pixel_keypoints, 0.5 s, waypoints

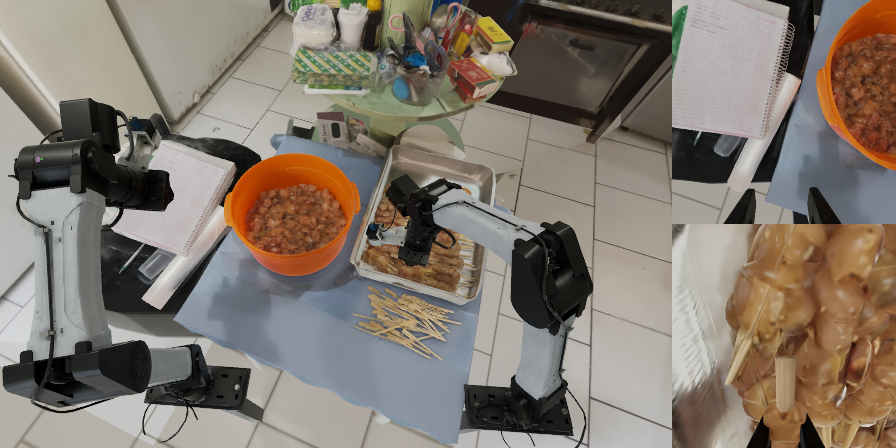R 182 86 890, 1 55 84, 33 -79 51, 17. L -325 -53 675, 0 6 100, 100 7 -1, 34. Camera 853, 1 -53 -85

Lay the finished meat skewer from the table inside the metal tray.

R583513499572558502575543497 L287442500339459500312456500
